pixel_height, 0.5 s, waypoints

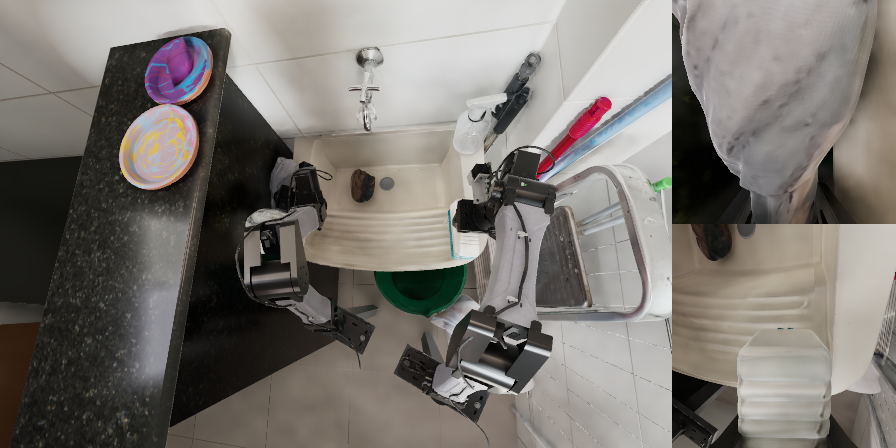R 126 762 173, -29 95 10, 95 30 -5, 38. L -369 845 297, -75 55 37, 57 82 -6, 42. Camera 876, -23 95 23, 97 23 0

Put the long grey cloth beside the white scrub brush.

R464222114500500500462 L282197033502499502458
